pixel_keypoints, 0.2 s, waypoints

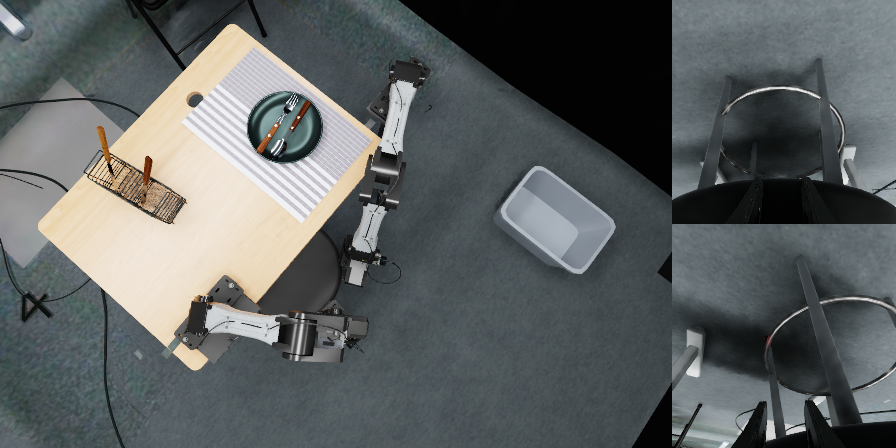R 37 93 1333, -22 5 97, -25 96 -11, 29. L -30 291 1281, -11 7 99, -73 67 -12, 28. Camera 1712, 0 -15 -99

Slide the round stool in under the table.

R512541488502531487498548487 L482636503472629502483613501
